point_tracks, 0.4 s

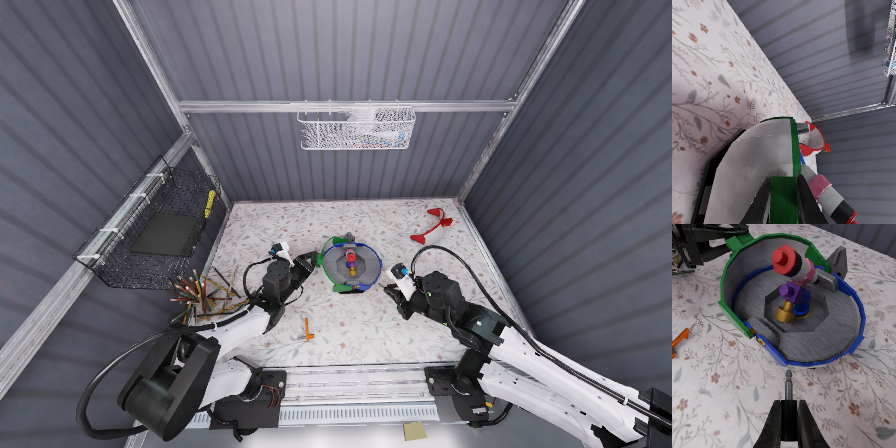R 158 196 666, -59 -8 81, 71 -54 46, 12. L -76 107 752, 47 -50 72, 43 -58 -69, 16. Camera 792, -1 -64 -77
0: (425.1, 304.4, 0.569)
1: (385.5, 293.1, 0.659)
2: (391.9, 285.9, 0.673)
10: (291.4, 280.1, 0.665)
11: (315.3, 253.2, 0.740)
12: (311.5, 258.3, 0.764)

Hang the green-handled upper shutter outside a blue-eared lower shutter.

0: (404.5, 305.1, 0.545)
1: (373.4, 292.2, 0.651)
2: (378.8, 289.2, 0.658)
10: (291.4, 280.1, 0.665)
11: (314.5, 254.4, 0.745)
12: (312.3, 257.3, 0.759)
